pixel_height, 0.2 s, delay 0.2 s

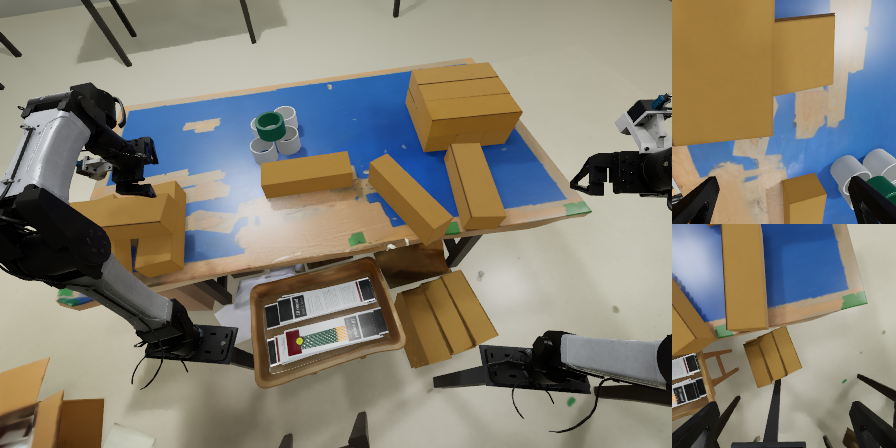R 469 413 326, 4 88 46, 100 -1 -8, 95. L -493 514 471, -6 97 25, -13 -25 96, 93. Camera 720, -4 85 53, 100 5 0

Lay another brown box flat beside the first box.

R605184308 L126184214501501517501
